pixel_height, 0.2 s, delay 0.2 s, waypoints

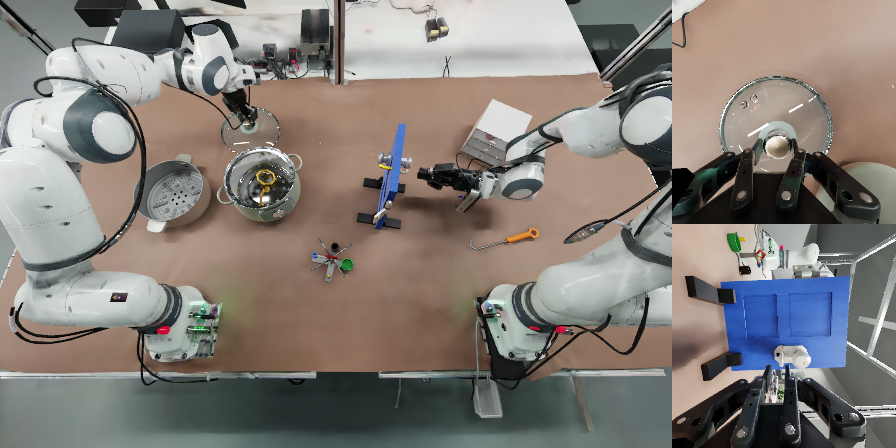R 283 791 475, -98 0 20, 0 -100 1, 22. L -355 848 741, 1 100 -1, 88 -2 -48, 48. Camera 935, -1 94 35, 100 1 0

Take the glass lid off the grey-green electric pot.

R422173145500500500499 L248124070501502502460
